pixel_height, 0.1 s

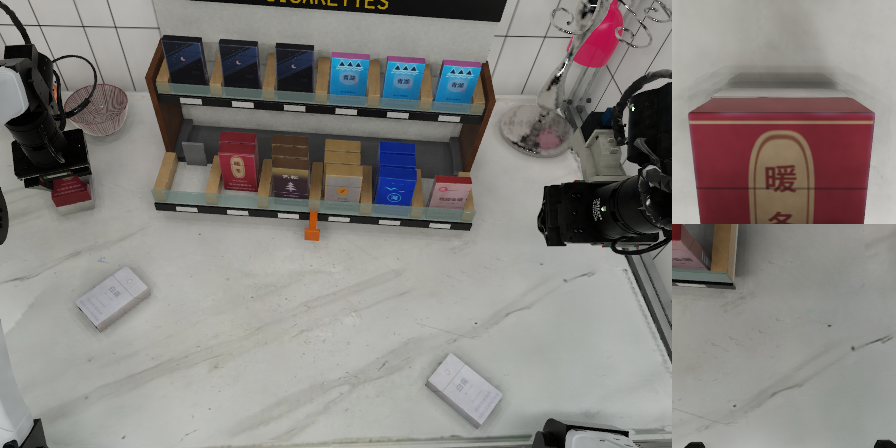R 317 521 399, -1 87 50, 100 -1 3, 70. L -406 697 588, -6 98 18, 94 0 33, 49. Camera 742, 4 80 59, 100 -5 0

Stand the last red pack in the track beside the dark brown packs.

R572222222500500500501 L060176078509500502490
